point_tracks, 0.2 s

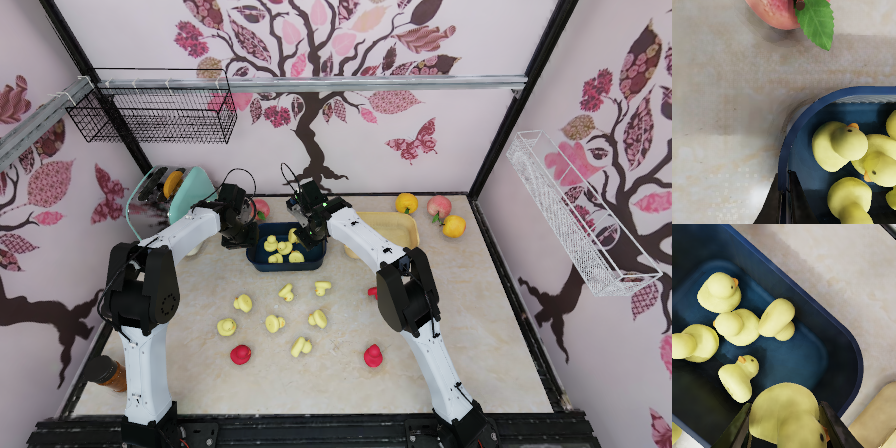R -78 40 891, -28 27 92, 72 -57 38, 49. L -266 58 931, 10 34 93, 99 -11 -7, 6. Camera 796, 0 -65 -76
0: (318.7, 226.7, 0.780)
1: (300.8, 244.2, 0.877)
2: (318.4, 230.5, 0.904)
10: (234.7, 230.1, 0.819)
11: (254.7, 242.2, 0.930)
12: (246.7, 243.1, 0.932)

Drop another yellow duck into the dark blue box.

0: (318.8, 225.6, 0.782)
1: (306.4, 238.1, 0.888)
2: (313.3, 232.8, 0.898)
10: (234.7, 230.0, 0.819)
11: (253.8, 242.3, 0.930)
12: (247.5, 243.0, 0.932)
